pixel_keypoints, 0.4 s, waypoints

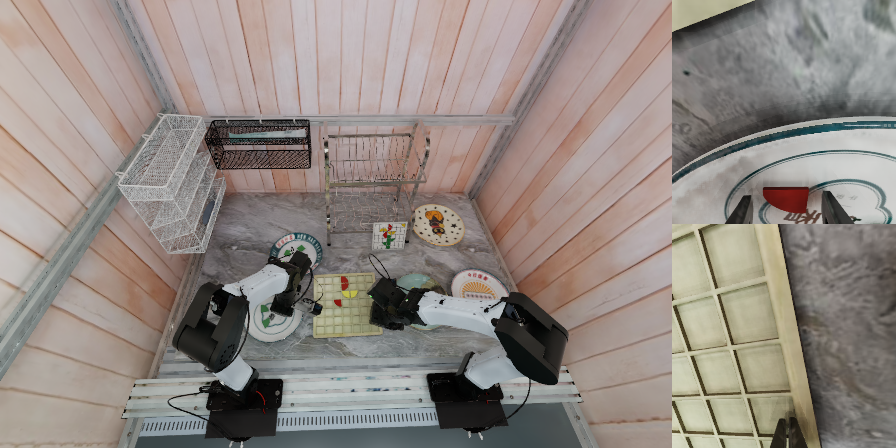R 134 306 876, -24 43 87, 95 30 11, 1. L -164 273 893, -16 59 79, -25 75 -61, 38. Camera 892, 1 -62 -78

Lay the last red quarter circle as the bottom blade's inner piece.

R560639509542649506551653505 L452603507448638503455610509
